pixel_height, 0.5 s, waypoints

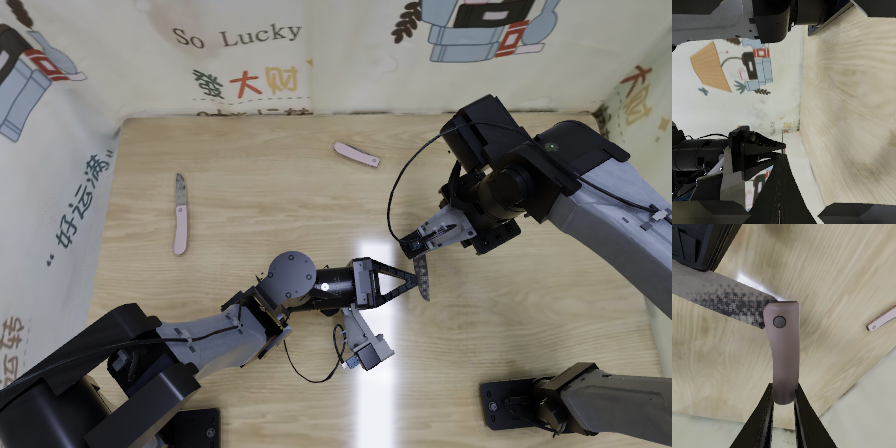R 183 574 177, -5 100 6, -47 -8 88, 21. L 107 576 93, 99 9 11, -10 99 5, 1. Camera 705, 0 95 30, 100 0 0

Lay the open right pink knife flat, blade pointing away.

R458237149508448488485 L410306134505554495499
